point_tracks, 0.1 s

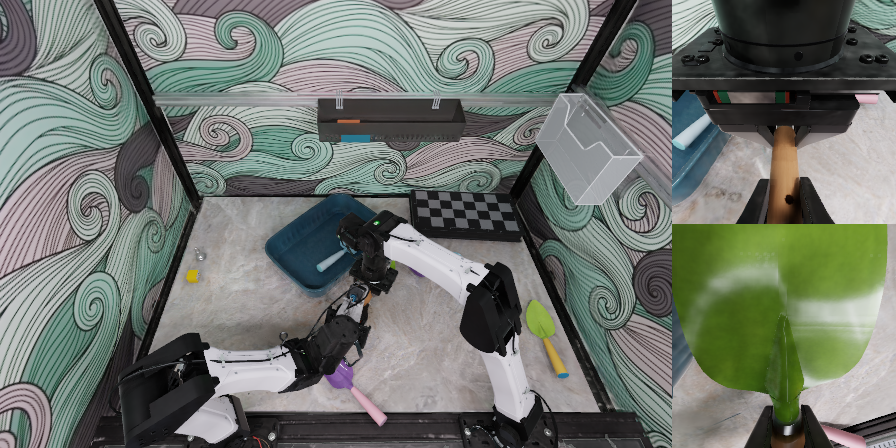R 88 169 854, 0 65 76, 87 38 -33, 22. L 60 198 812, 45 -38 81, 88 37 -32, 22. Camera 884, 0 -65 -76
0: (374.7, 264.0, 0.763)
1: (363.4, 287.1, 0.861)
2: (378.2, 294.4, 0.847)
10: (338.9, 339.1, 0.715)
11: (369.0, 310.1, 0.805)
12: (353.2, 302.3, 0.819)

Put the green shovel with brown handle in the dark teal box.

0: (373.9, 264.4, 0.763)
1: (358.7, 285.5, 0.864)
2: (381.6, 296.8, 0.843)
10: (338.5, 339.6, 0.716)
11: (364.4, 309.2, 0.811)
12: (356.9, 305.5, 0.817)
